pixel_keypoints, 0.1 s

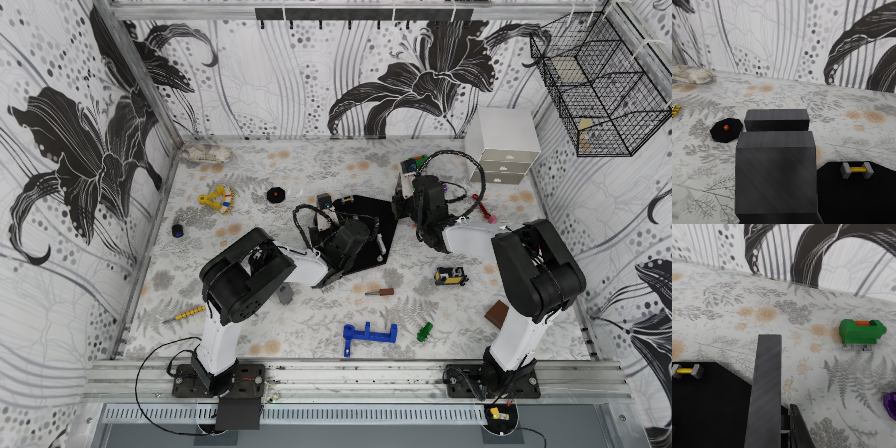R 174 -89 983, -23 -47 85, 96 -25 12, 12. L -39 -34 961, -27 -67 69, 96 -24 14, 15. Camera 903, -1 -52 -86

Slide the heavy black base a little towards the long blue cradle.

R585490486564462490571460489 L496536491490486492482488494
